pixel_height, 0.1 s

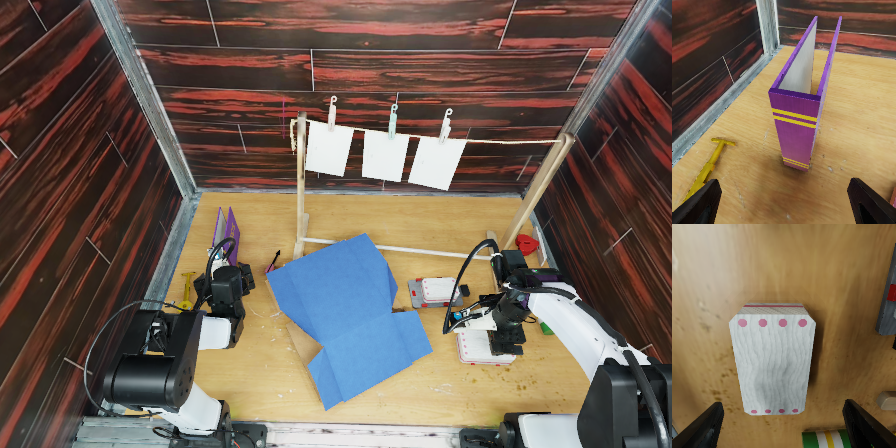R 362 805 318, 2 100 3, 5 -3 100, 89. L -301 806 485, -39 41 83, 92 7 39, 91. Camera 893, 0 78 63, 100 0 0

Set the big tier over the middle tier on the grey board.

R491336082499501501500 L222272087500500500501
